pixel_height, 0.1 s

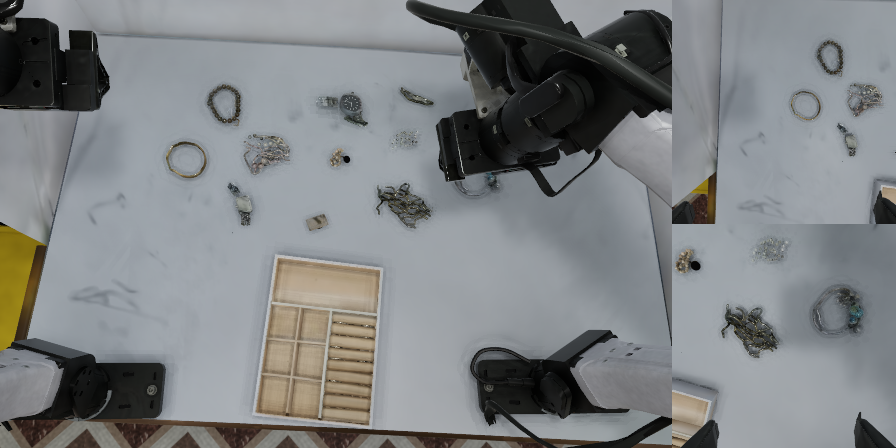R 177 510 256, -3 97 25, 98 -1 18, 70. L -255 395 271, 0 90 44, 100 0 0, 92. Camera 702, 3 95 32, 100 -3 0

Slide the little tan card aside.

R442166168496499498497
